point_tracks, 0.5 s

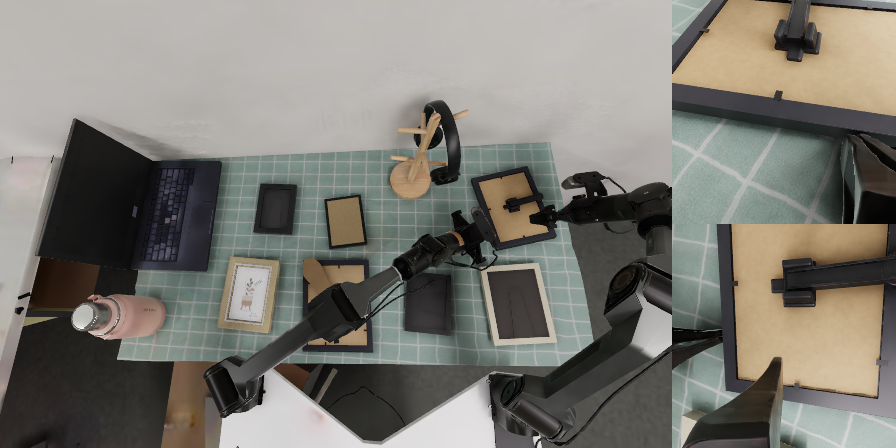R 540 -21 819, -29 9 95, 95 -13 30, 93. L 400 18 875, 80 -20 56, 38 90 -22, 0. Camera 893, -9 -27 -96
0: (599.7, 209.6, 0.704)
1: (532.2, 218.6, 0.802)
2: (565.5, 213.1, 0.835)
10: (457.3, 241.0, 0.808)
11: (485.4, 234.1, 0.873)
12: (481.9, 227.4, 0.877)

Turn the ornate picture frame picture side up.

0: (599.8, 209.5, 0.704)
1: (532.2, 218.6, 0.801)
2: (565.7, 213.1, 0.835)
10: (453.3, 239.4, 0.789)
11: (488.1, 237.8, 0.840)
12: (485.3, 230.6, 0.846)
